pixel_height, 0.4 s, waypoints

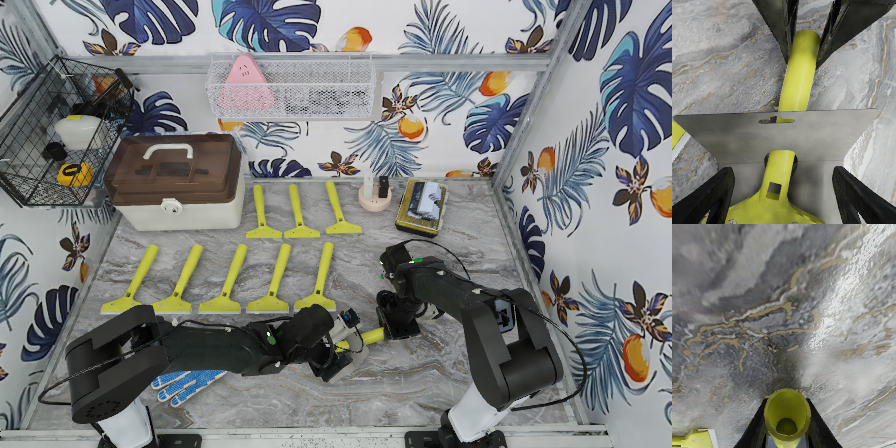R 119 860 369, -21 98 -5, 27 0 -96, 27. L 9 851 331, 57 76 32, 49 0 -87, 77. Camera 883, 0 78 63, 100 0 0

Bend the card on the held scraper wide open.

R386332026499499502473 L335353001492499515501
